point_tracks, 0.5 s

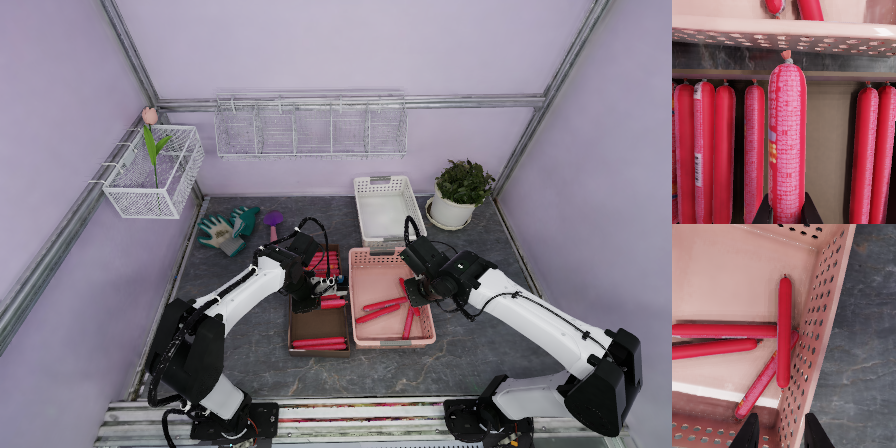R 214 172 788, 1 30 95, 96 -25 7, 28. L -51 216 836, 34 57 75, 9 77 -63, 16. Camera 870, 0 -64 -77
0: (433.8, 286.4, 0.673)
1: (410.9, 294.0, 0.786)
2: (428.9, 288.9, 0.790)
10: (298.0, 285.0, 0.747)
11: (317.4, 310.2, 0.825)
12: (316.7, 297.9, 0.847)

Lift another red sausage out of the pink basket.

0: (433.3, 287.9, 0.677)
1: (413.4, 296.3, 0.790)
2: (431.4, 290.8, 0.791)
10: (295.4, 288.6, 0.739)
11: (314.4, 313.2, 0.819)
12: (314.1, 302.5, 0.838)
